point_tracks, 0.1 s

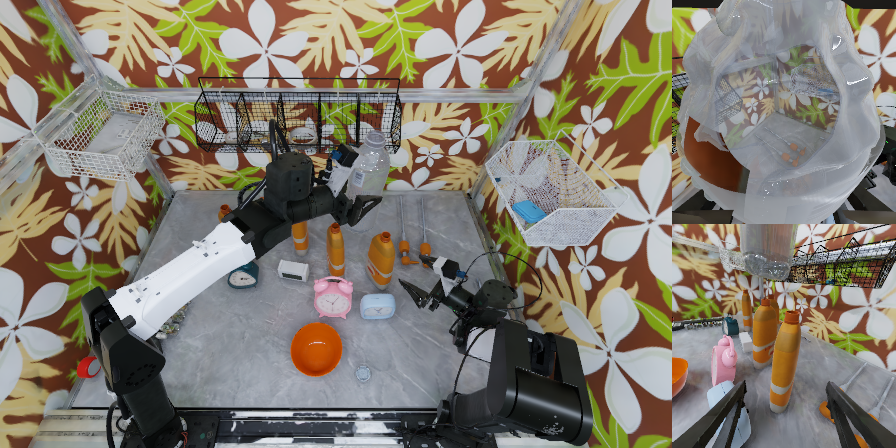R 195 116 727, -75 -50 43, 65 -63 42, 84. L 61 -74 608, 83 -27 48, 52 68 -52, 73. Camera 800, 0 -63 -78
0: (459.2, 300.0, 0.675)
1: (402.5, 285.7, 0.705)
2: (425.1, 256.6, 0.749)
10: (315.6, 202.3, 0.550)
11: (378.8, 202.8, 0.584)
12: (353.2, 175.4, 0.632)

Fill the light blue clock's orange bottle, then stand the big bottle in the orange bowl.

0: (462.1, 300.6, 0.693)
1: (406.0, 291.3, 0.714)
2: (424.3, 260.8, 0.766)
10: (315.6, 199.6, 0.521)
11: (380.4, 190.7, 0.554)
12: (354.7, 167.4, 0.594)
